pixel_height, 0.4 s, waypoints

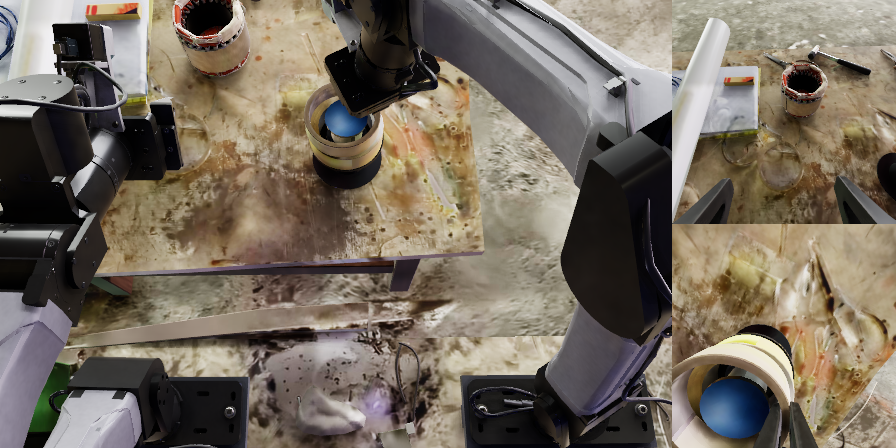R 24 586 356, -9 98 19, 89 -1 46, 7. L -229 527 310, 0 55 83, 100 1 0, 77. Camera 711, -3 95 32, 100 3 0

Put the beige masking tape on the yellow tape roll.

R376093128500500500515 L131108184500500500501
